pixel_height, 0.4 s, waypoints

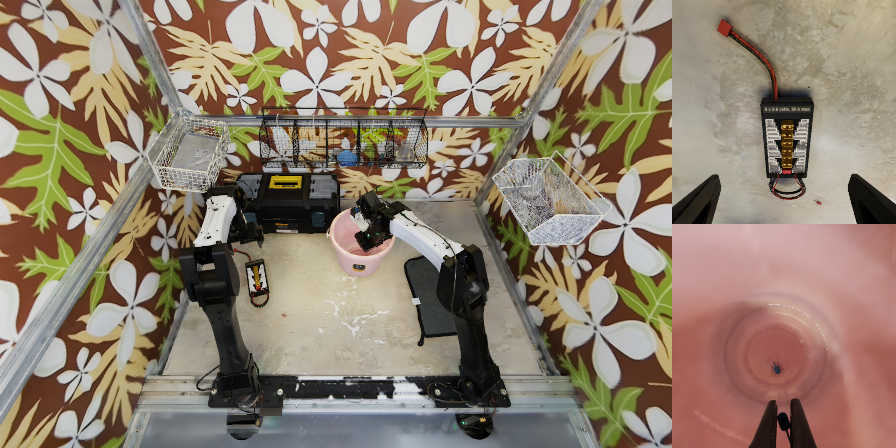R 106 784 546, -16 95 26, 85 -1 53, 7. L -300 768 519, 1 100 -2, 95 0 30, 89. Camera 894, 0 78 63, 100 0 0

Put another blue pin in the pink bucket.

R363254056499500500495 L246248127500499500499
